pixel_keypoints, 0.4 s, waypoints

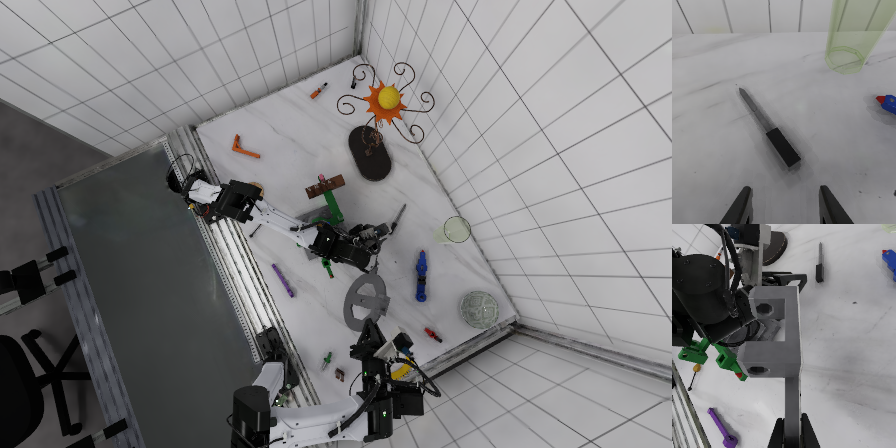R 93 266 747, 3 -73 68, 77 45 46, 9. L 143 33 917, 78 -27 57, 43 89 -17, 41. Camera 976, 0 -17 -98

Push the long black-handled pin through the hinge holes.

R536723499531646494536649490 L519531519550525521542505519
